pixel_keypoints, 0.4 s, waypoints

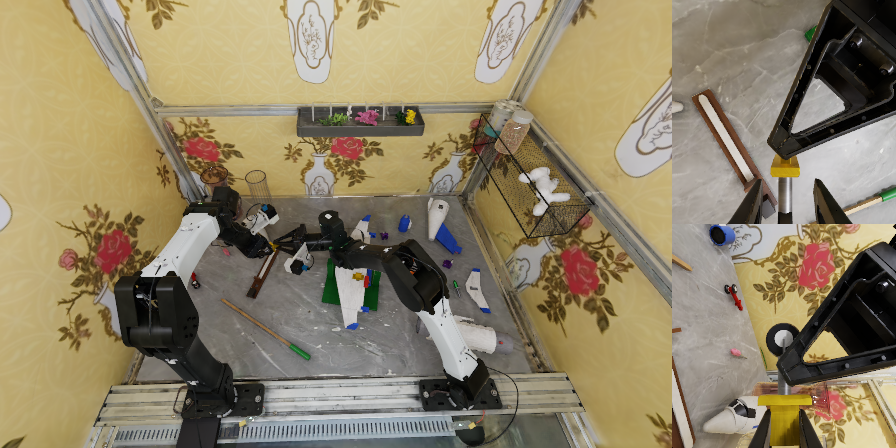R -176 62 841, -99 6 10, -11 -76 -64, 17. L -210 73 815, 46 39 80, 68 42 -59, 34. Camera 849, 0 -64 -77

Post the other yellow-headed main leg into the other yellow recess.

R481526499445533495443525505 L401516504432539517429534492
